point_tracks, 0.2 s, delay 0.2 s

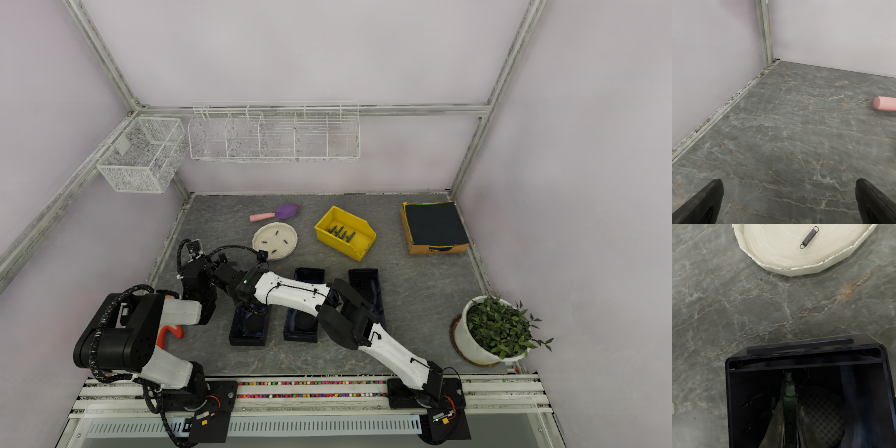R -258 197 900, -19 10 98, 95 26 15, 10. L -429 111 919, -39 -48 79, 92 -29 27, 92. Camera 877, -1 -63 -78
0: (251.2, 290.2, 0.783)
1: (250.7, 284.5, 0.898)
2: (259.9, 286.5, 0.902)
10: (205.6, 281.3, 0.825)
11: (222.4, 252.3, 0.934)
12: (186.8, 263.5, 0.904)

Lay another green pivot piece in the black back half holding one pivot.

0: (253.3, 289.9, 0.791)
1: (253.4, 284.9, 0.906)
2: (260.8, 286.7, 0.910)
10: (205.7, 281.3, 0.825)
11: (222.4, 252.3, 0.934)
12: (186.8, 263.5, 0.904)
